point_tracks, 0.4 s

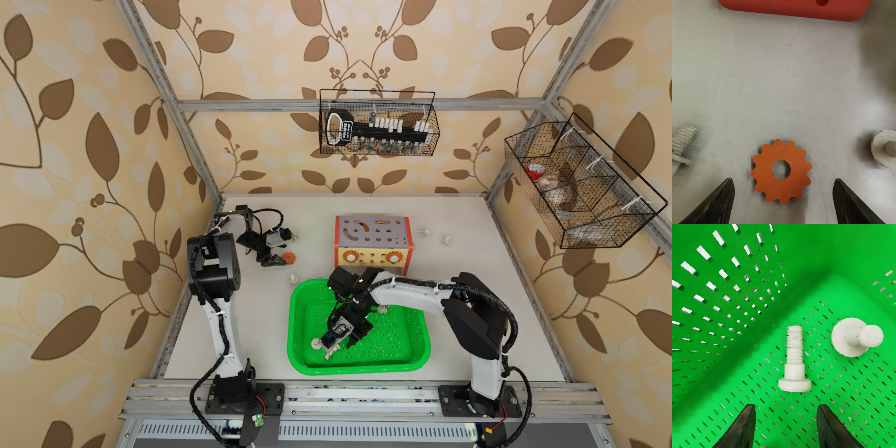R 20 330 806, -31 83 47, -72 -52 46, 44. L -187 107 997, 64 42 64, 11 78 -62, 72. Camera 875, -1 -63 -77
0: (357.5, 310.7, 0.751)
1: (351.5, 347.7, 0.792)
2: (335.1, 331.6, 0.821)
10: (255.2, 241.5, 0.920)
11: (283.1, 265.7, 0.969)
12: (283.4, 243.7, 1.025)

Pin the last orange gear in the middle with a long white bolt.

0: (354.1, 314.3, 0.759)
1: (347.4, 350.1, 0.802)
2: (331.5, 333.7, 0.830)
10: (259.7, 244.1, 0.938)
11: (286.9, 267.9, 0.985)
12: (286.9, 246.1, 1.043)
